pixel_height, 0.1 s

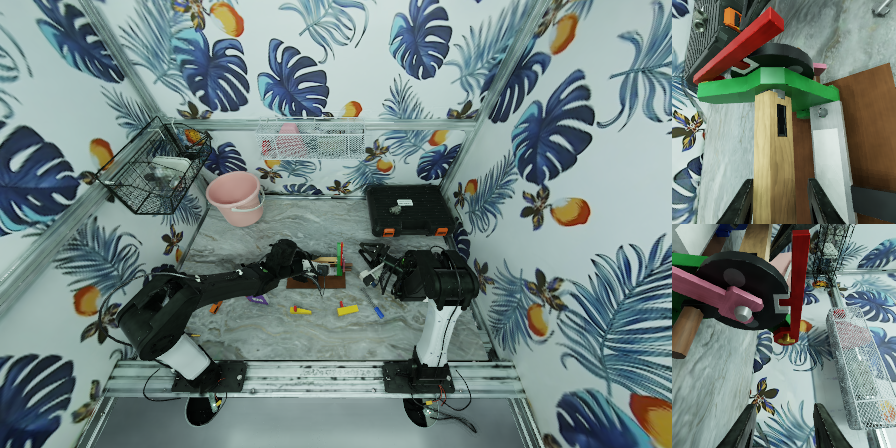R 102 692 440, -84 -1 54, 1 -100 0, 42. L -67 717 400, 63 59 51, -1 66 -75, 39. Camera 808, 0 78 63, 100 0 0

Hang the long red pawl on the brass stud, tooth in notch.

R363249115500500500501 L316261088501498501504
